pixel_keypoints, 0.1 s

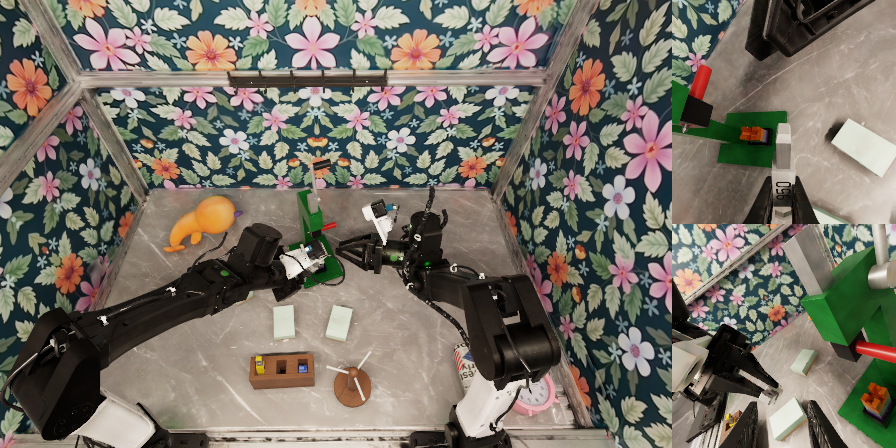R 16 54 830, -98 -8 18, 20 -28 94, 34. L -68 105 839, 57 4 82, 42 85 -33, 13. Camera 885, -1 -64 -77

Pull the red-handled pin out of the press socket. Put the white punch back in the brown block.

R557555464499567467503539465 L415560476462587454462574453
